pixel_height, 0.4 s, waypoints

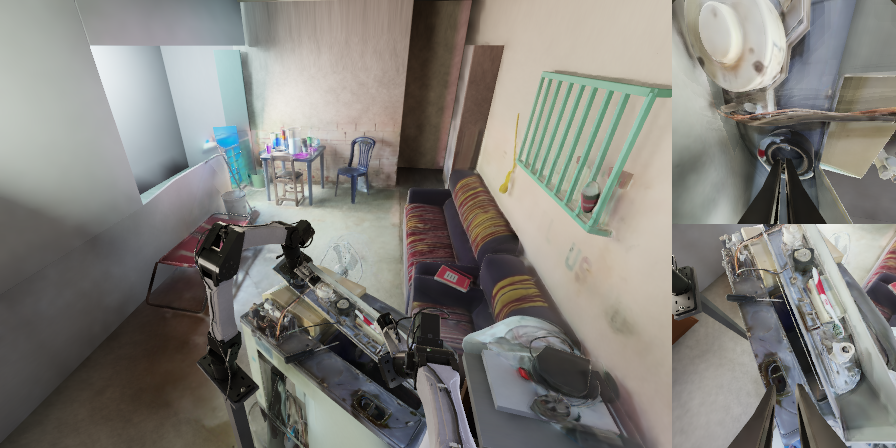R 122 680 504, -33 74 59, 89 3 46, 22. L -134 742 907, 9 96 27, -67 26 -69, 7. Camera 855, 0 49 87, 100 0 0

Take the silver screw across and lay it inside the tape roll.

R386363175500500500501 L300279105500500499493
